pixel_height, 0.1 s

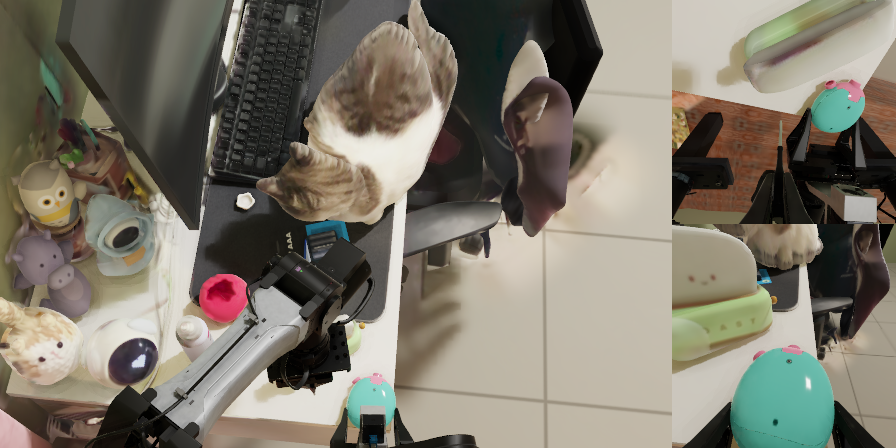R 50 1205 276, 1 32 95, 100 0 -1, 69. L -32 1083 298, 4 99 -16, 99 -2 14, 9. Camera 1219, 0 90 44, 100 0 0

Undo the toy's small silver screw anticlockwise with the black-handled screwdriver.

R371417014500500500494 L281374132520515503498
